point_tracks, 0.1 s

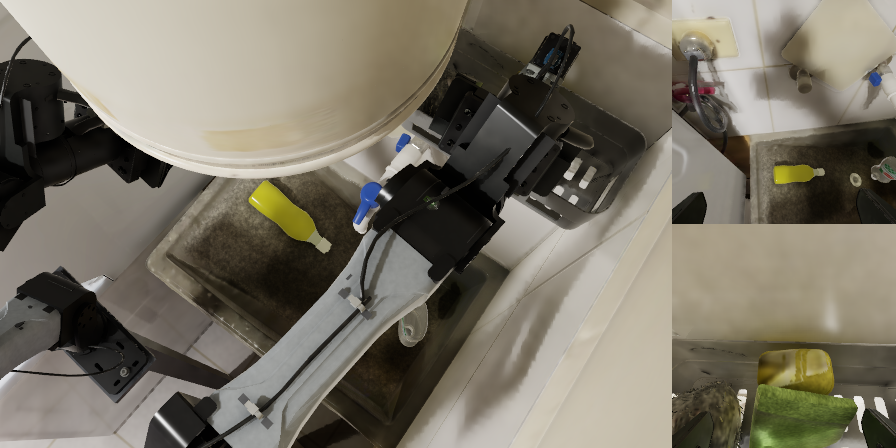R 192 -119 626, 44 -53 73, 85 52 -14, 92. L -212 -133 723, 56 -41 72, 74 64 -21, 92. Camera 1124, 0 -32 -95
0: (487.8, 162.9, 0.538)
1: (470.1, 87.0, 0.633)
2: (562.9, 138.2, 0.618)
10: (78.2, 146.2, 0.636)
11: (194.9, 143.9, 0.711)
12: (133.6, 89.1, 0.735)

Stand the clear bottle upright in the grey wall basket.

0: (491.9, 165.7, 0.503)
1: (474.9, 83.5, 0.597)
2: (574.2, 138.0, 0.580)
10: (78.2, 146.2, 0.636)
11: (195.0, 143.9, 0.711)
12: (133.6, 89.1, 0.735)
